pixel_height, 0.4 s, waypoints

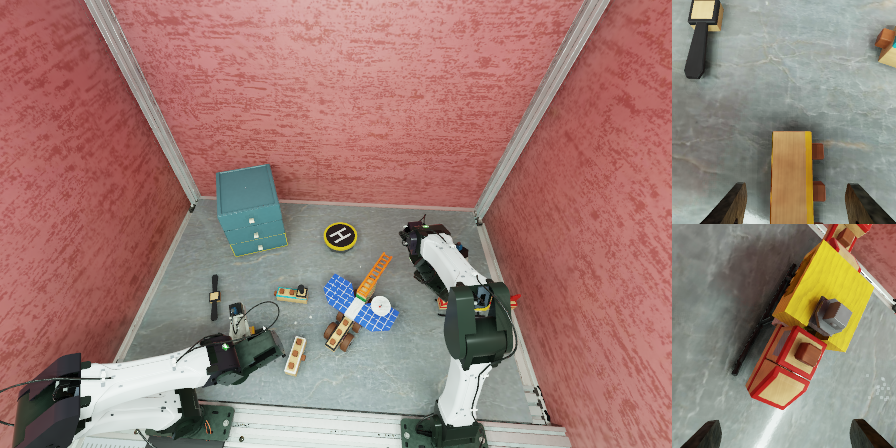R 313 783 400, 52 85 -9, 46 -37 -81, 78. L -234 825 279, -16 77 62, 97 0 25, 61. Camera 896, 1 77 64, 100 -1 0

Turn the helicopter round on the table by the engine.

R448289126478461516501 L247338071500500500501
